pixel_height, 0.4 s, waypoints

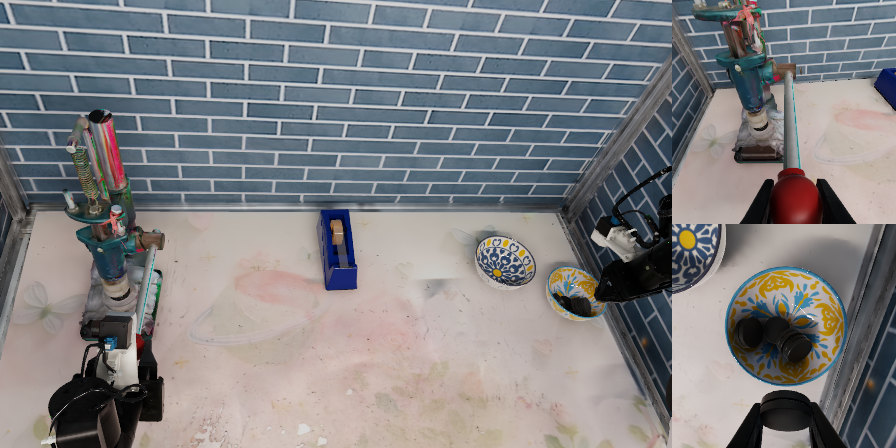R 610 773 534, -10 98 17, 94 4 33, 33. L -167 700 331, -4 34 94, 100 3 4, 32. Camera 888, 11 77 63, 99 -14 0

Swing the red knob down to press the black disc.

R608293115499501501487 L134353183500500500487
